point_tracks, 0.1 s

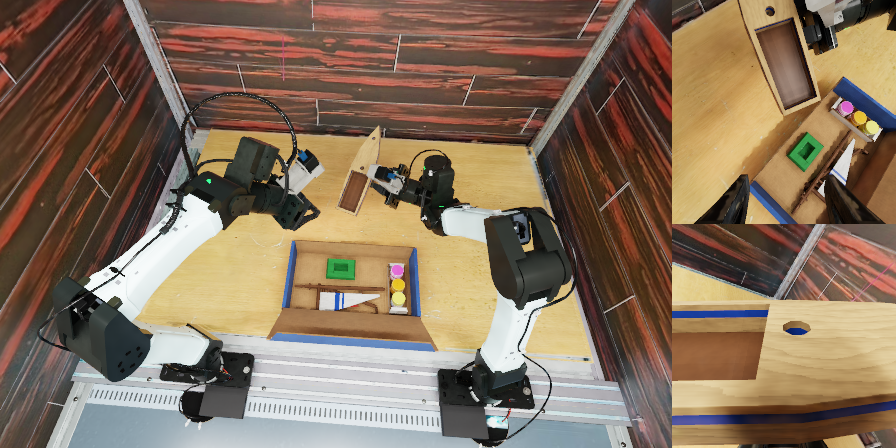R 82 -116 915, -84 -33 43, 37 -93 0, 20. L -61 -39 778, 59 6 81, 61 61 -50, 52. Camera 883, 1 -55 -84
0: (413.0, 192.0, 0.863)
1: (365.7, 185.3, 0.915)
2: (371.5, 170.6, 0.915)
10: (265.8, 199.2, 0.681)
11: (317.5, 216.0, 0.760)
12: (298.2, 196.1, 0.796)

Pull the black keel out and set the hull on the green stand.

0: (399.2, 185.2, 0.841)
1: (353.5, 177.4, 0.899)
2: (356.6, 167.1, 0.895)
10: (253.6, 184.2, 0.642)
11: (310.5, 193.9, 0.725)
12: (284.2, 176.6, 0.759)
